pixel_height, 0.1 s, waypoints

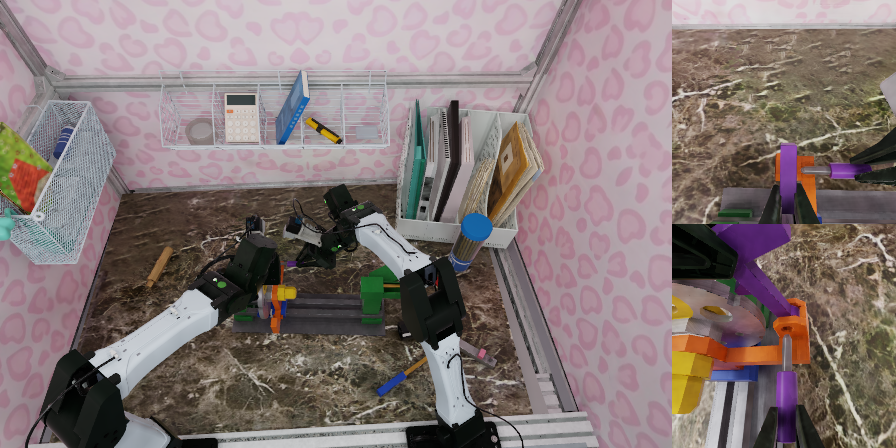R -88 856 482, -75 65 -15, 1 23 97, 13. L -168 798 463, 3 66 75, 100 -3 -2, 9. Camera 979, 0 82 57, 100 0 0

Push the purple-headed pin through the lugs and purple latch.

R301262122501500500487 L264258179499500501491
